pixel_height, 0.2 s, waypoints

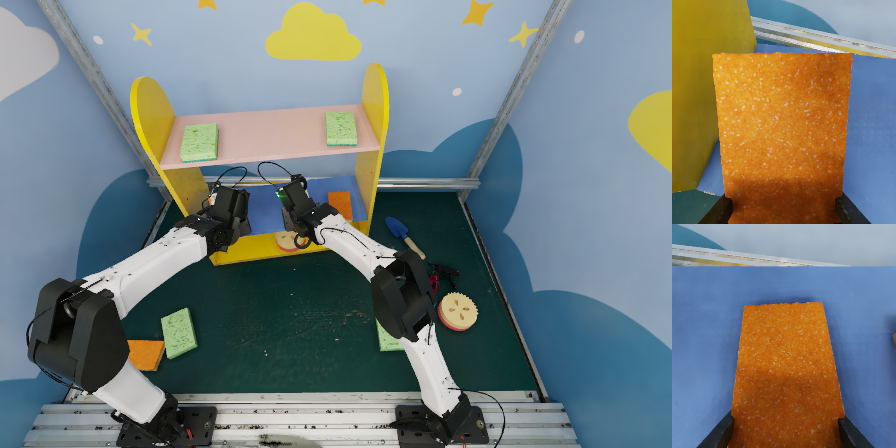R -94 638 557, -17 66 73, 97 0 23, 59. L -290 616 502, -31 65 69, 92 2 39, 59. Camera 800, 1 78 63, 100 -2 0

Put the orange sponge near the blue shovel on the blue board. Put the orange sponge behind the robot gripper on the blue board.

R304211167504505500533 L233220164503503499498
